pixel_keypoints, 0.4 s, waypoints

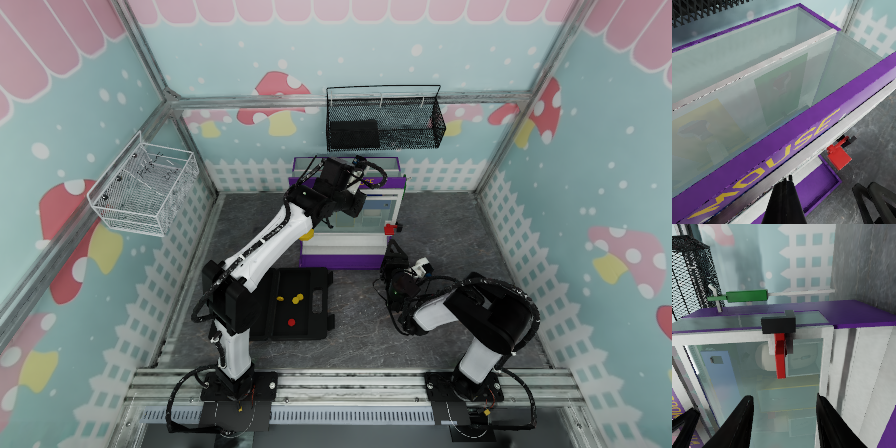R 172 75 869, 2 -78 63, -6 63 78, 42. L 62 -78 802, 48 -14 87, 80 47 -37, 0. Camera 881, -1 -62 -78

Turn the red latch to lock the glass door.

R559589497557527493553546502
